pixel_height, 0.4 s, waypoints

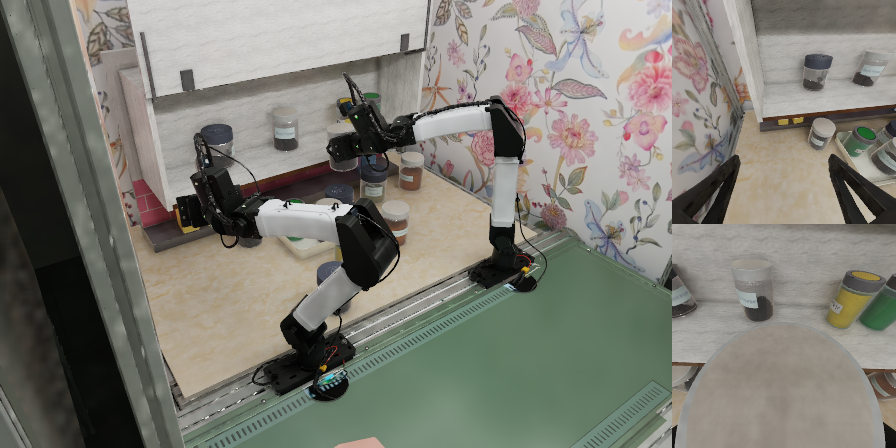R 18 601 1331, -50 40 77, 83 -5 56, 79. L -292 588 1004, -42 26 87, 90 0 44, 91. Camera 866, 0 54 84, 100 0 0

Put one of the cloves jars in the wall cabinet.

R349135294503508508481 L206200278500500500501
